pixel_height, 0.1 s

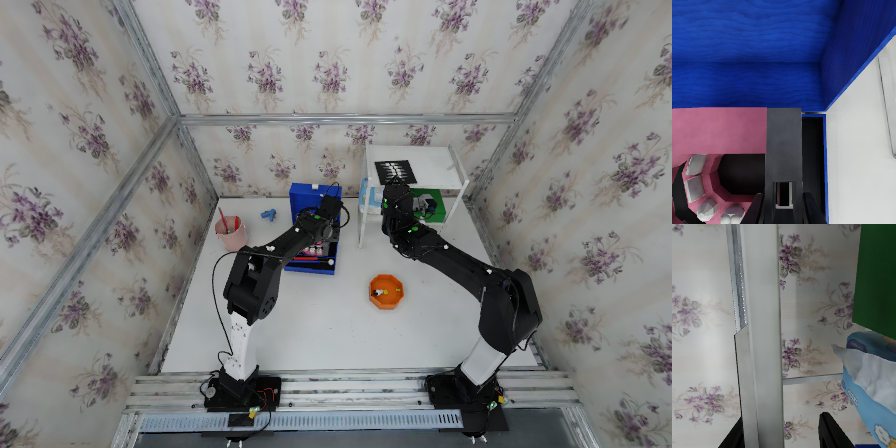R 188 561 613, 19 12 97, -3 99 -12, 41. L -25 774 594, 5 82 57, 100 0 -9, 21. Camera 882, 1 77 63, 100 -1 0

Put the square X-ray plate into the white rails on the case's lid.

R395194308496500498499 L326233108500500500479
